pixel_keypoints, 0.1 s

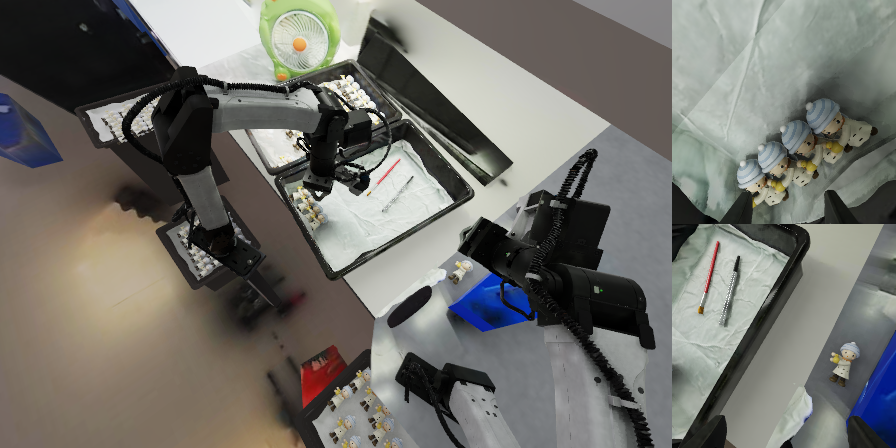R 270 36 536, 2 -17 99, 85 51 7, 70. L -39 -85 740, -9 52 85, -25 81 -52, 41. Camera 721, 0 -45 -90

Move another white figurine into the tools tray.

R684558500625512500663546500 L488410483483477482491446488
